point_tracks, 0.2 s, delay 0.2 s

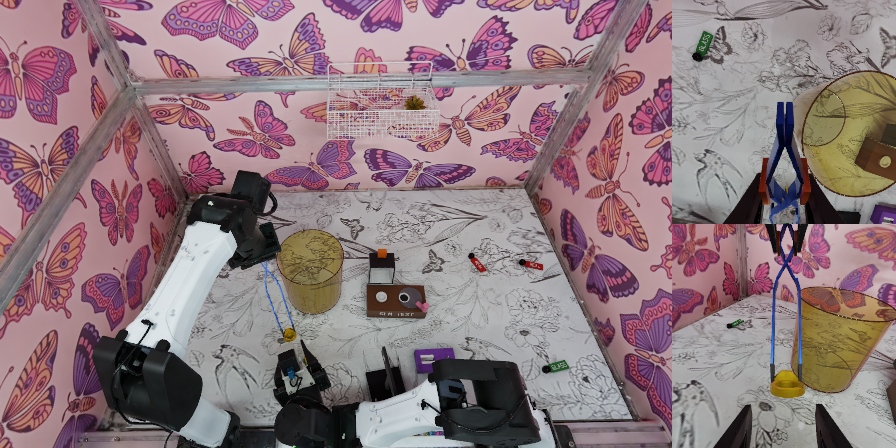R -90 261 751, -33 -63 70, 93 -35 12, 43. L -162 68 787, 1 32 95, 94 -34 10, 28. Camera 887, -2 -64 -77
0: (308.8, 407.9, 0.667)
1: (278.2, 356.7, 0.747)
2: (306.8, 344.7, 0.755)
10: (247.3, 239.6, 0.674)
11: (271.4, 251.5, 0.790)
12: (250.2, 259.2, 0.785)

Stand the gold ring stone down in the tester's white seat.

0: (310.8, 397.6, 0.677)
1: (278.0, 350.2, 0.757)
2: (306.7, 337.5, 0.768)
10: (247.3, 239.6, 0.674)
11: (270.8, 251.7, 0.790)
12: (250.7, 259.0, 0.785)
